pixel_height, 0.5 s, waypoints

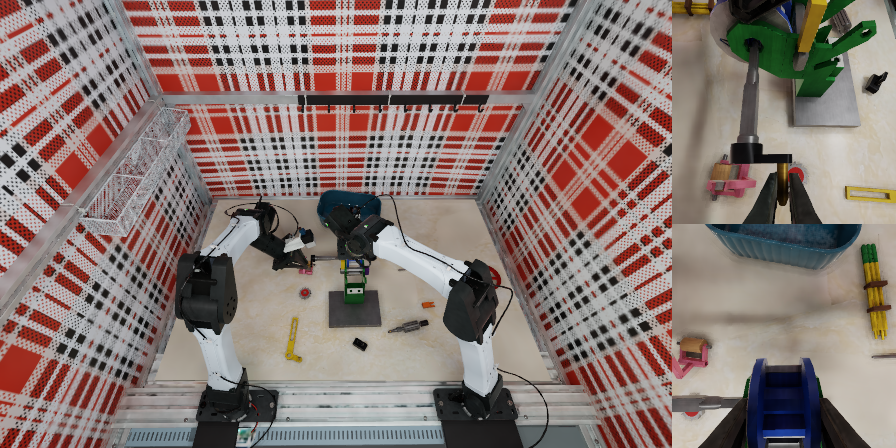R 54 730 507, -2 86 50, 100 1 3, 47. L -97 759 474, 70 71 -5, 3 -10 -99, 8. Camera 895, 0 77 64, 100 0 0

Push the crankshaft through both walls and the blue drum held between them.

R354250165500500500487 L309263136500500500492
